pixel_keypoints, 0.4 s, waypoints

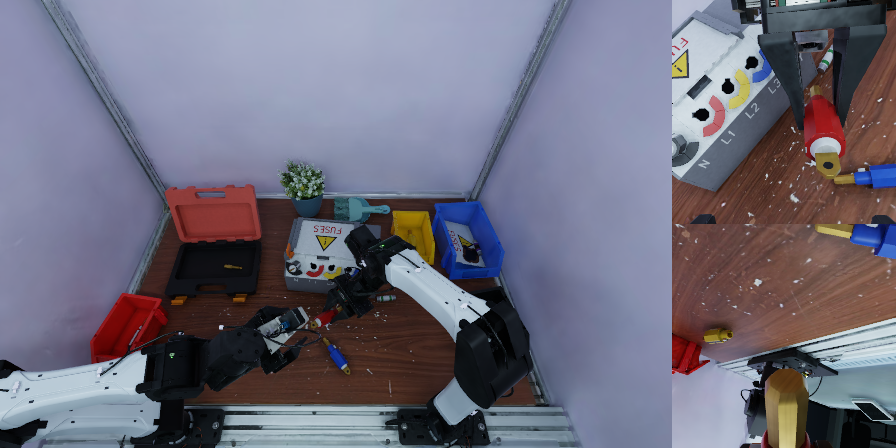R -12 213 750, -61 67 42, 58 74 -33, 26. L -91 215 671, 58 -15 80, 56 79 -25, 68. Camera 877, -1 -64 -77

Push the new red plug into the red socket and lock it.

R521580495480616483489634491 L411692496468678496443622497
